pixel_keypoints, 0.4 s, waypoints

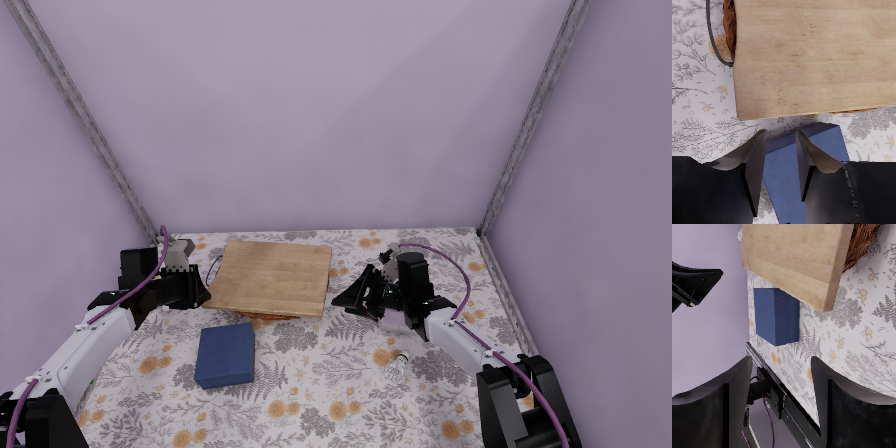R 19 189 805, -80 -1 61, 49 58 65, 51. L -333 176 843, 29 -3 96, 96 -2 -29, 25. Camera 885, -1 -71 -71

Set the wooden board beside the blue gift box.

R546637643498620599503640589 L338561641375564621365563618
